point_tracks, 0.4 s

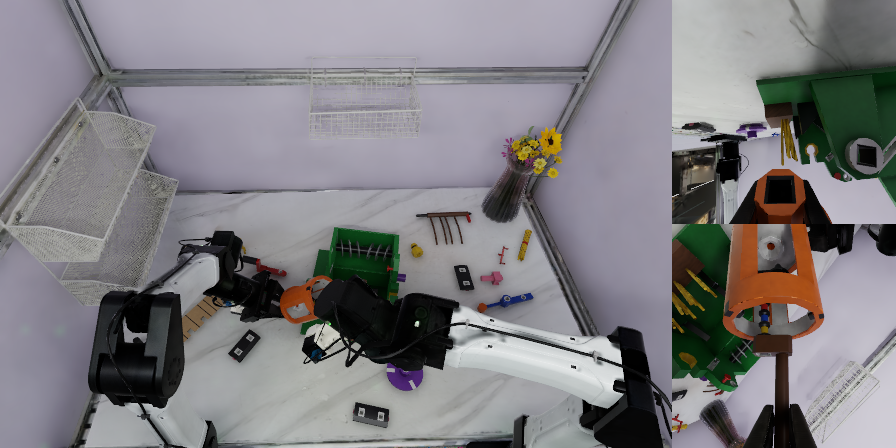R 21 119 707, -23 -23 94, -63 -71 -33, 9. L -106 186 854, 76 43 48, 13 -83 54, 26. Camera 878, 0 -64 -77
0: (368.1, 319.8, 0.594)
1: (352.7, 294.4, 0.712)
2: (342.8, 283.9, 0.702)
10: (239.4, 289.7, 0.796)
11: (289.7, 298.9, 0.866)
12: (285.6, 318.7, 0.842)

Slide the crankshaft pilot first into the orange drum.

0: (362.3, 320.3, 0.604)
1: (346.0, 294.9, 0.721)
2: (339.1, 287.9, 0.714)
10: (239.4, 289.7, 0.796)
11: (288.6, 304.4, 0.859)
12: (286.8, 313.0, 0.848)
